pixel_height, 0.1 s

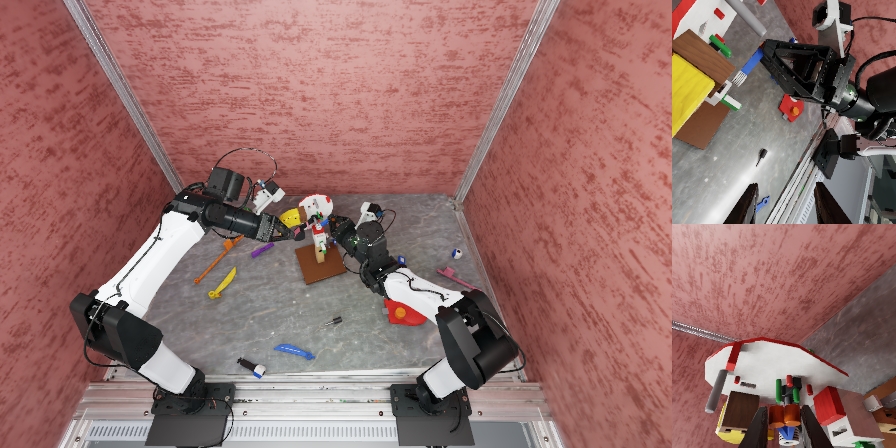R -5 630 534, -54 13 83, 42 90 13, 19. L -124 579 441, 80 58 11, 54 -64 -55, 37. Camera 889, 0 77 64, 100 0 0

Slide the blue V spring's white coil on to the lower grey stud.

R333220256499500499481 L286235310500500500499
